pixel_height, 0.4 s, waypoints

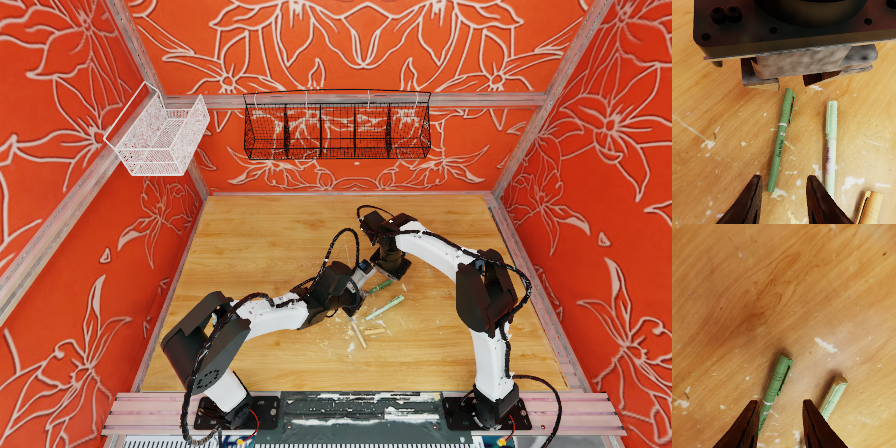R 154 813 484, 11 99 11, 76 -1 -65, 32. L 66 795 420, 60 63 49, 64 -1 -77, 33. Camera 877, -1 77 64, 100 1 0

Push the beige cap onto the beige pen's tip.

R390275079515455492501 L358297086497473499501
